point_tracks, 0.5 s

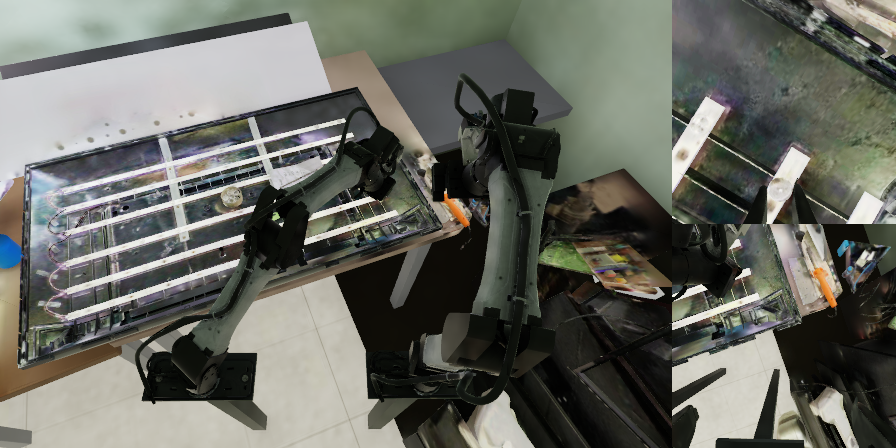R 231 -63 738, -2 12 99, 100 -2 3, 92. L 113 -91 1061, 29 18 94, 77 54 -34, 14. Camera 881, 2 -53 -85
0: (486.2, 174.5, 0.619)
1: (430.6, 190.5, 0.736)
2: (490.1, 189.6, 0.739)
10: (368.7, 176.9, 0.948)
11: (383.4, 193.1, 1.055)
12: (373.1, 186.6, 1.067)

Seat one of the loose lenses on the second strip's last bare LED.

0: (486.3, 174.4, 0.619)
1: (430.6, 190.4, 0.736)
2: (490.1, 189.5, 0.739)
10: (369.9, 180.1, 0.957)
11: (383.8, 196.2, 1.064)
12: (375.0, 190.3, 1.074)
